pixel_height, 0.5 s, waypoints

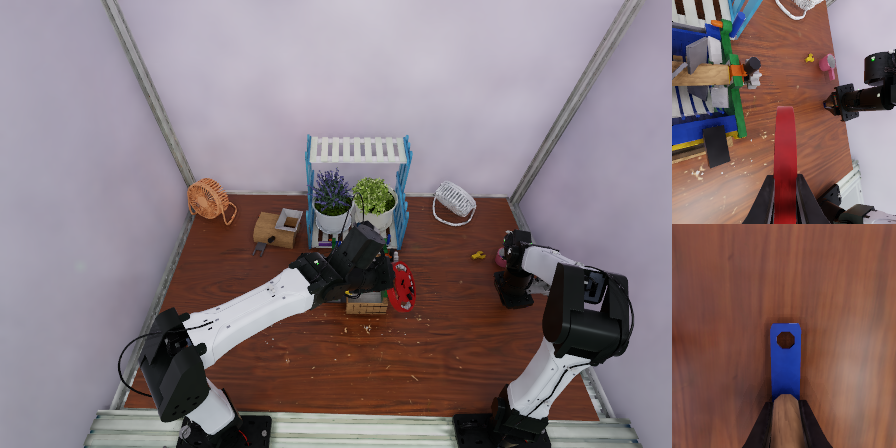R 480 865 428, 24 97 1, 6 0 -100, 18. L 115 656 390, 62 67 40, 78 -60 -20, 15. Camera 882, 0 77 63, 100 0 0

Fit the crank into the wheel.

R507298052512478500482 L388275225500500500485
